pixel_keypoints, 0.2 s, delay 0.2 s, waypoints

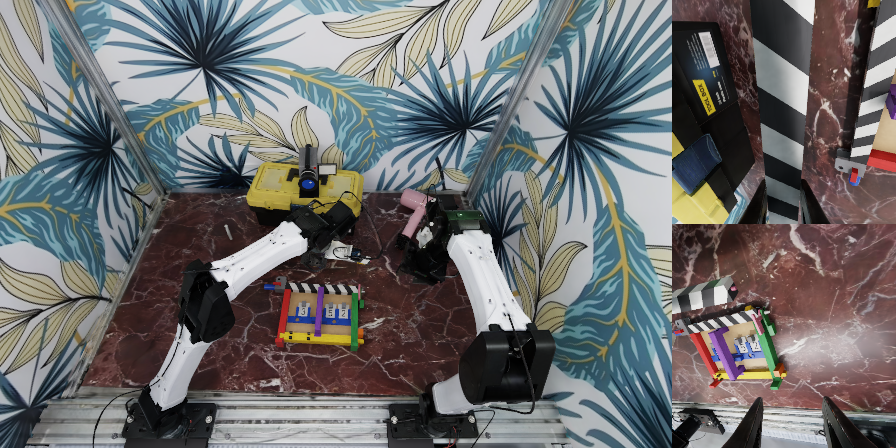R 174 126 792, -30 50 81, 90 42 8, 40. L -58 72 900, -11 19 97, -18 96 -21, 22. Camera 898, 2 -62 -79

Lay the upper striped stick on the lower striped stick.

R598545495558565497583581501 L474521584473558554474545561
